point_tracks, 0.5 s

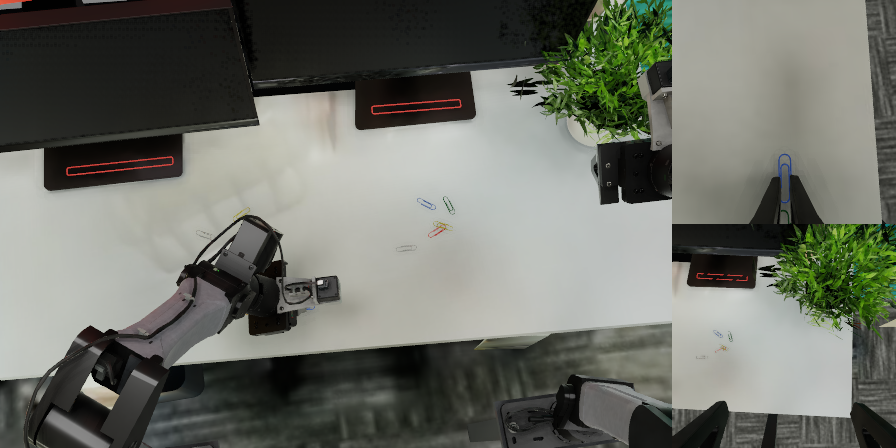R 357 -75 860, -4 -19 98, 99 -11 2, 92. L -58 127 1117, 49 23 84, 7 95 -30, 8. Camera 1120, 0 -30 -95
0: (689.1, 173.6, 0.742)
1: (590.1, 166.1, 0.859)
2: (683.1, 155.5, 0.861)
10: (252.6, 294.5, 1.017)
11: (299.1, 315.3, 1.113)
12: (298.1, 297.2, 1.122)

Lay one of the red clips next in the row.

10: (253.5, 290.3, 1.010)
11: (300.6, 318.6, 1.103)
12: (298.8, 286.5, 1.118)
